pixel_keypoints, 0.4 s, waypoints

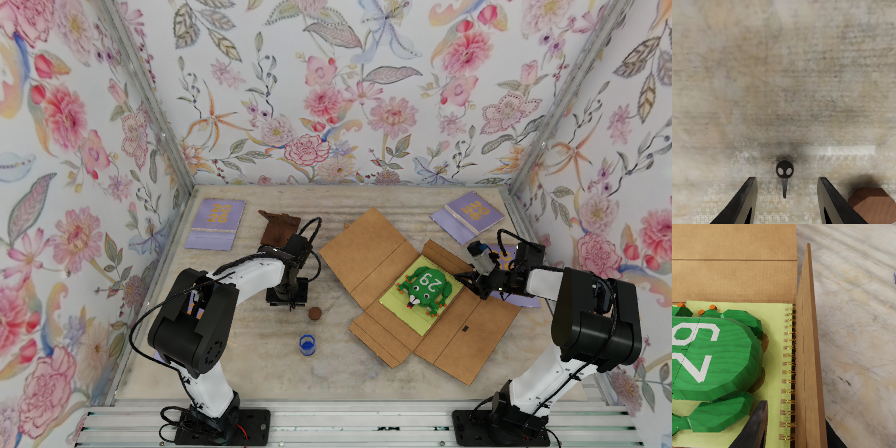R 351 140 963, -61 -4 79, 67 -56 49, 26. L -123 208 932, -1 50 86, 100 2 0, 42. Camera 878, 1 -64 -77

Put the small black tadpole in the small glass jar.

R666585500621581502627568498 L449593516465614515445613516
